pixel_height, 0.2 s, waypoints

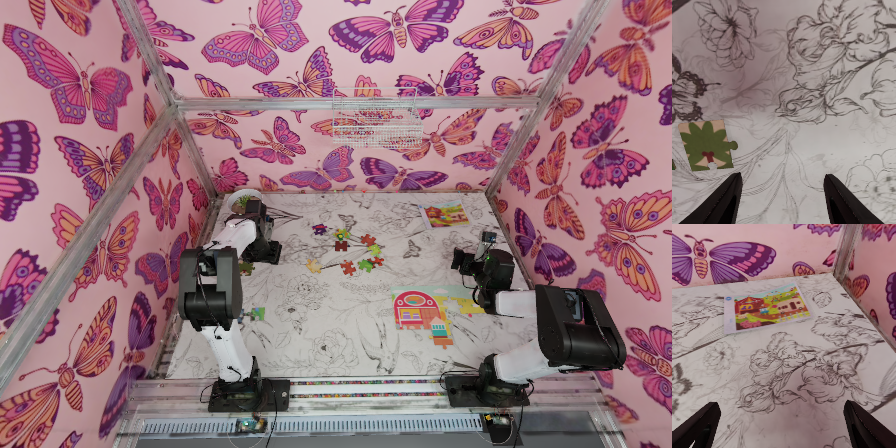R 438 785 524, 12 42 90, 99 3 -14, 92. L -224 812 512, 0 98 20, 99 2 -11, 62. Camera 879, 0 77 63, 100 0 0

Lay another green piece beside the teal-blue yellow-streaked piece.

R471253095500500500500 L278259072502496500501
